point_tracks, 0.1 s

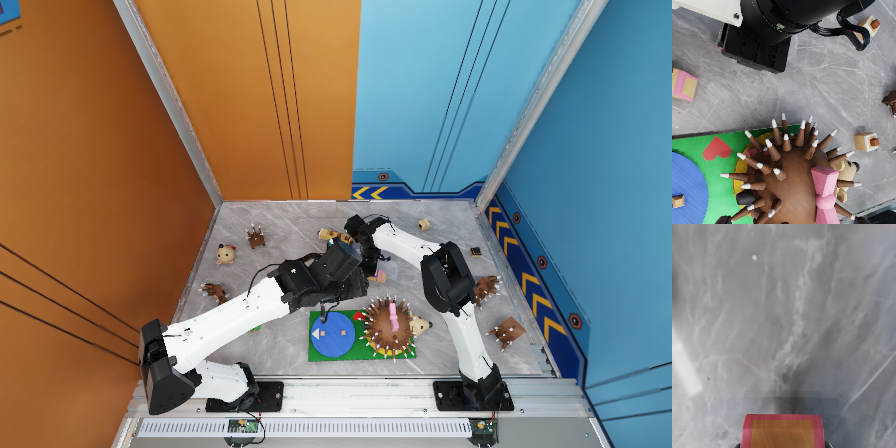R 101 169 966, -3 61 79, 25 -76 60, 31. L 51 158 710, 49 19 85, 86 -28 -43, 56. Camera 884, -1 -65 -76
0: (368.8, 254.1, 0.871)
1: (363.3, 278.5, 0.951)
2: (366.1, 265.9, 0.981)
10: (332.7, 285.8, 0.607)
11: (369.3, 282.7, 0.693)
12: (343.1, 288.2, 0.726)

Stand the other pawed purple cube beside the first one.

0: (369.6, 256.9, 0.875)
1: (366.4, 278.2, 0.961)
2: (367.4, 273.3, 0.973)
10: (332.9, 286.6, 0.609)
11: (369.2, 284.2, 0.696)
12: (343.1, 289.4, 0.728)
